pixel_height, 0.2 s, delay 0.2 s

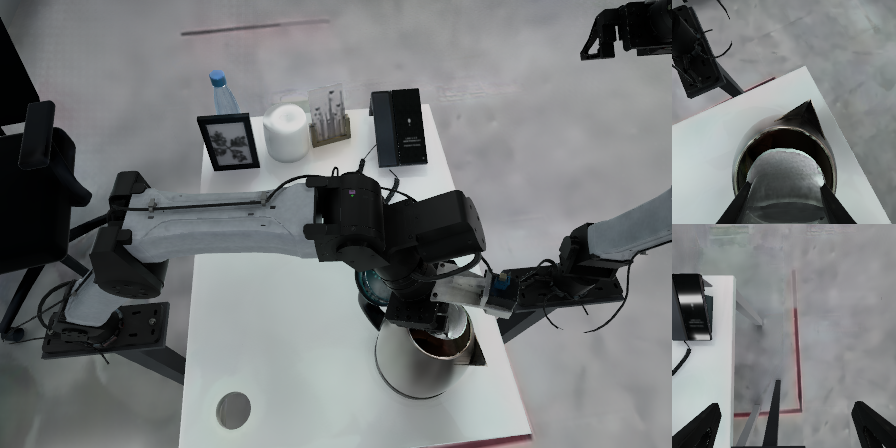R 454 416 569, -5 87 49, 99 0 10, 95. L 148 535 168, 53 83 -19, -34 0 -94, 45. Camera 779, 0 86 50, 100 0 0

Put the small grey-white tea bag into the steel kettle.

R616051362 L441318233500500502495
